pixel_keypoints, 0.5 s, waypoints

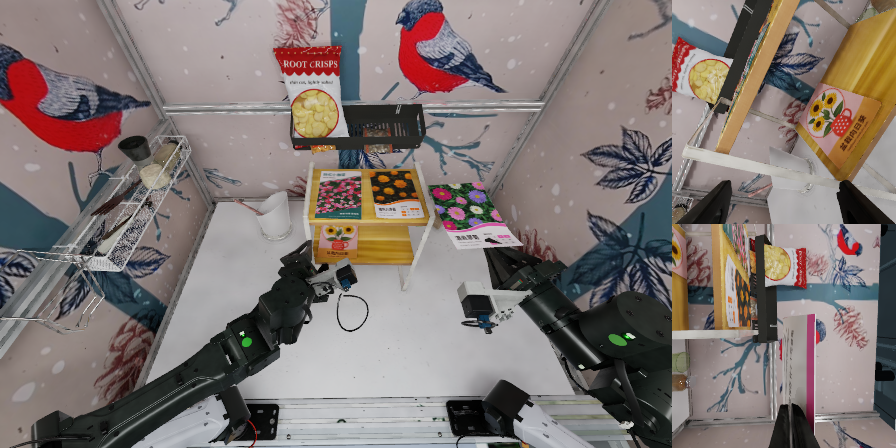R 263 39 454, -40 -71 58, 2 -63 -77, 3. L -44 73 597, 26 -61 75, 45 76 46, 71. Camera 796, 0 -65 -76

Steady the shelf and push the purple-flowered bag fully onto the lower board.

R674657480624556485628549493 L452617534489567501461534541
